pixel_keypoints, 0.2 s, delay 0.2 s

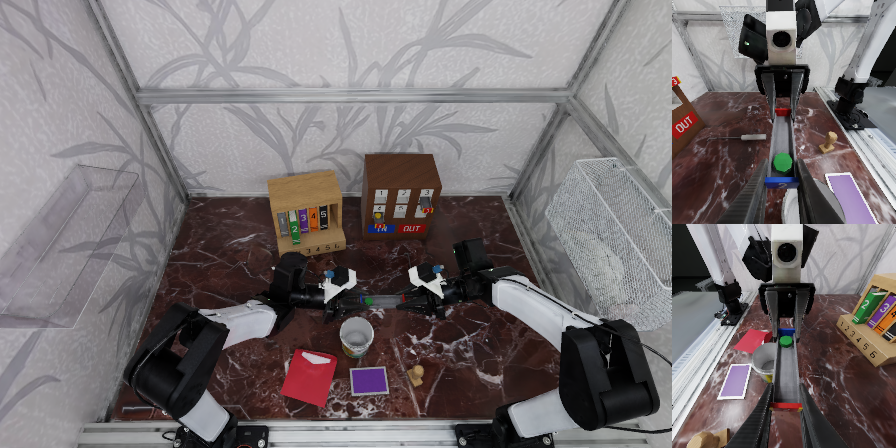R 149 175 800, -94 24 24, -3 -76 65, 27. L 61 176 799, 98 12 15, 1 76 -65, 28. Camera 889, 0 -64 -77

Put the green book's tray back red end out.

R618599500565620511564608489 L475607501527637489526592512
